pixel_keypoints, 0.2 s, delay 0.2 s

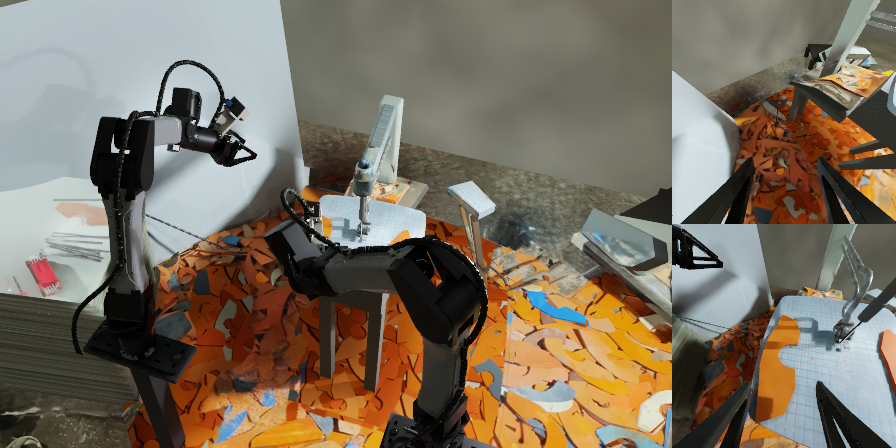R -43 51 1316, 6 -23 97, 100 4 -5, 65. L -215 -180 1558, 75 10 66, 50 57 -65, 63. Camera 1003, 1 -71 -70

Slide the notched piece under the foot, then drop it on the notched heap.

R472560500459530499498534499 L366367496418393495403363497
